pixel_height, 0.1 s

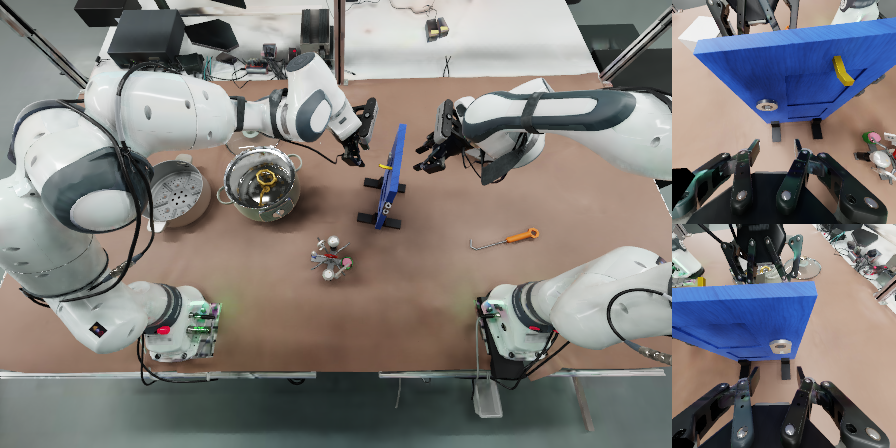R 250 717 478, -53 84 10, 20 1 98, 58. L 79 723 493, 46 88 -7, -26 5 -97, 57. Camera 935, -1 94 35, 100 1 0

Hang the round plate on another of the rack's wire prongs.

R419159218500500500499 L372152216491494491501
